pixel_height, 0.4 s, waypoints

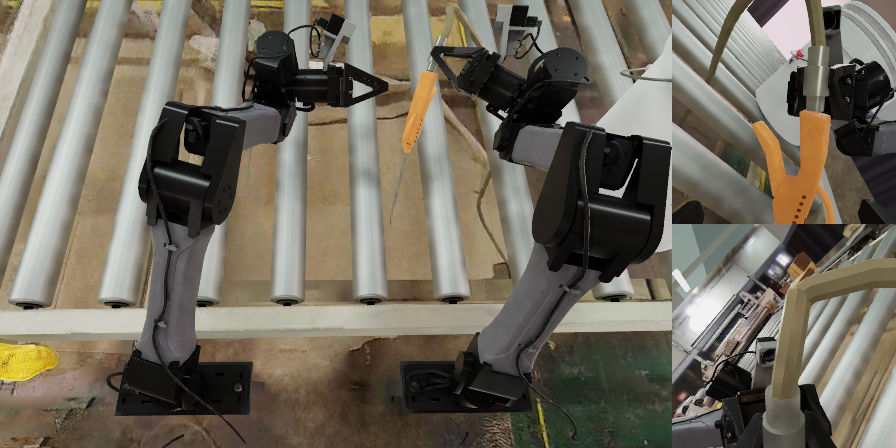R 185 490 515, -83 -6 56, 32 77 55, 24. L 86 547 495, 100 -1 0, 0 -77 -64, 92. Camera 698, 2 92 39, 100 -2 0

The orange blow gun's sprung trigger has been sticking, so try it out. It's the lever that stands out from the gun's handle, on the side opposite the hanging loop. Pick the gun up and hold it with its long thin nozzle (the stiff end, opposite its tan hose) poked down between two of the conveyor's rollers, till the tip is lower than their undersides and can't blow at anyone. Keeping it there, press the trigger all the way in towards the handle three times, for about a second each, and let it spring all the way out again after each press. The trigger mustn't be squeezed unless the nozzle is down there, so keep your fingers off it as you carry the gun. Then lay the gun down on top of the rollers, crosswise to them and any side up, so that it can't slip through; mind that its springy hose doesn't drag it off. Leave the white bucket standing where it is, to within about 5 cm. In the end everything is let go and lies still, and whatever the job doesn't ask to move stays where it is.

R437052230515489497476 L388089152503506494500
